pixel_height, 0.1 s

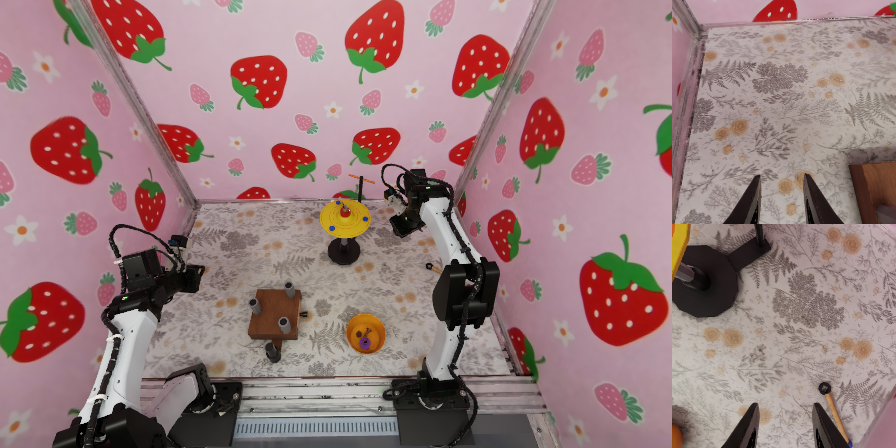R 205 696 556, -7 94 33, 87 -10 48, 40. L -407 694 410, 6 66 74, 100 0 -8, 31. Camera 898, -1 77 64, 100 1 0

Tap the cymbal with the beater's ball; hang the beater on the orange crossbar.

R408239171487488494494 L196270204500500500501
